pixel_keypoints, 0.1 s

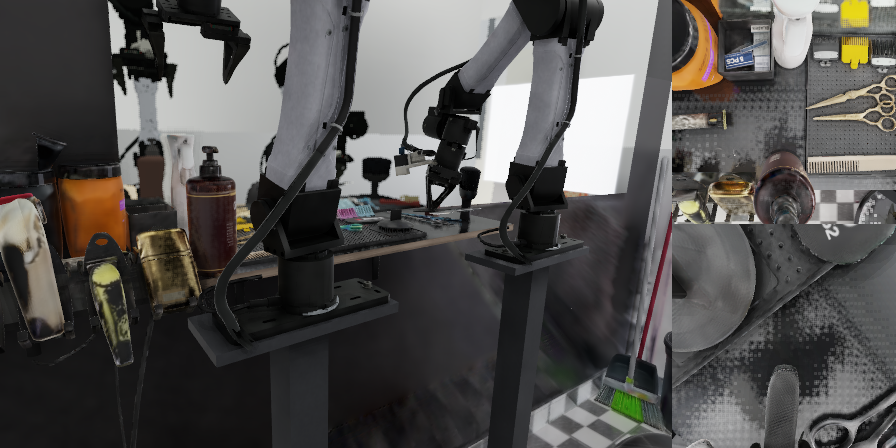R 216 -42 942, -28 93 24, 12 -21 97, 14. L -212 -228 628, -26 76 59, 85 -11 52, 91. Camera 220, 1 -98 -22

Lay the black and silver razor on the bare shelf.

R615397499595475500593471493 L365145500397278502318269498
